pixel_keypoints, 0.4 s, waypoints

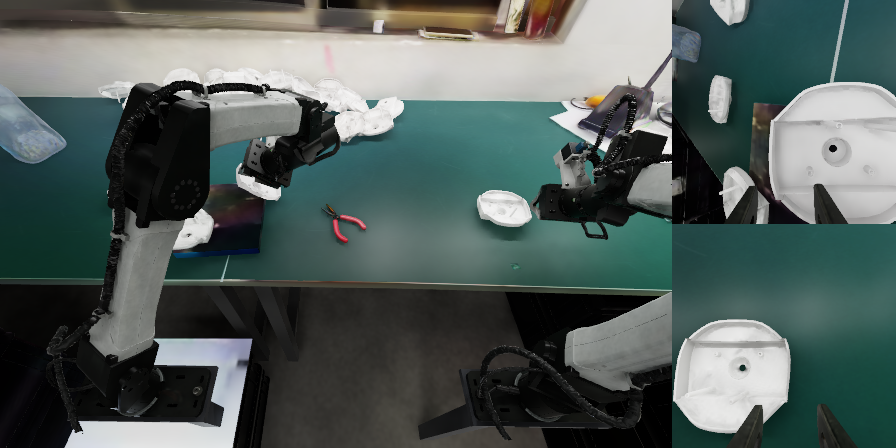R 444 -38 647, 6 0 100, 99 8 -6, 37. L -191 -112 674, -70 13 70, 70 32 64, 37. Camera 563, 0 -62 -79

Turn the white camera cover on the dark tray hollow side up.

R750467500691472501721475500 L440397498424425506398409500
